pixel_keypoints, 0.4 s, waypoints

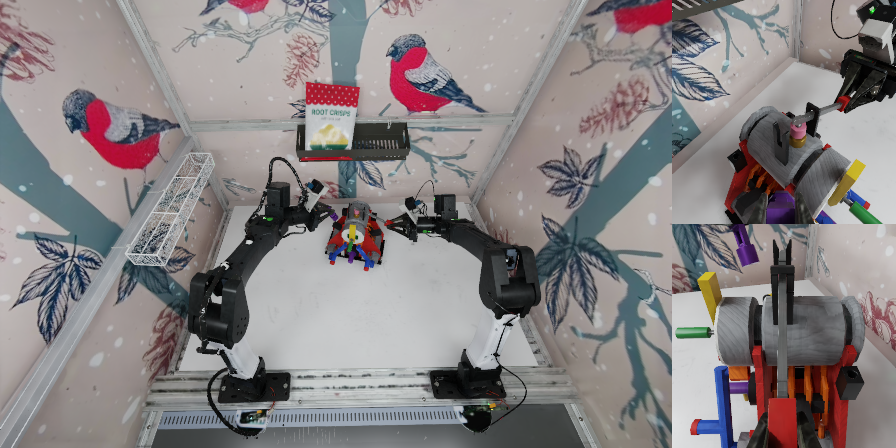R 188 4 900, -93 0 36, 24 -74 63, 14. L -22 -45 836, 81 -15 56, 51 65 -56, 14. Camera 897, -2 -64 -77

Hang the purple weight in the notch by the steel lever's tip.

R587496496550500502551494492 L460487500495482505492476495
